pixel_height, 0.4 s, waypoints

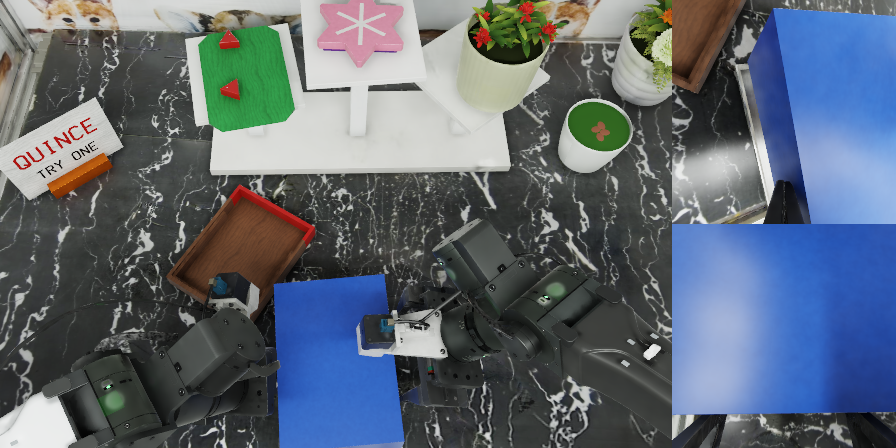R 75 731 183, -55 83 -4, -7 0 100, 87. L -82 730 166, 44 84 32, 90 -42 -11, 0. Camera 836, -1 90 44, 100 1 0

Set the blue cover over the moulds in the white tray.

R387347102508497512501 L288355115511500487500
